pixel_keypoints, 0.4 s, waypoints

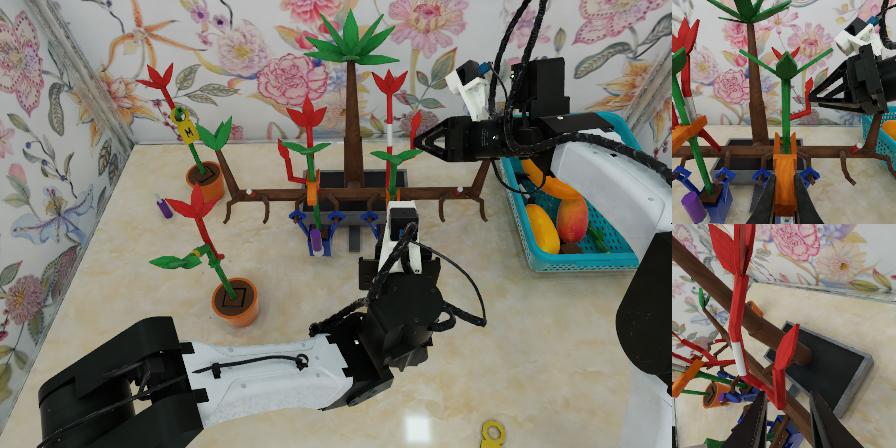R 152 -136 707, -74 -8 67, 67 -12 73, 26. L 83 1 604, 3 -79 61, 100 0 -6, 13. Camera 710, -5 -59 -80

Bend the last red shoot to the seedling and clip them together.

R646369519569375516586376520 L563615500565501501551501499
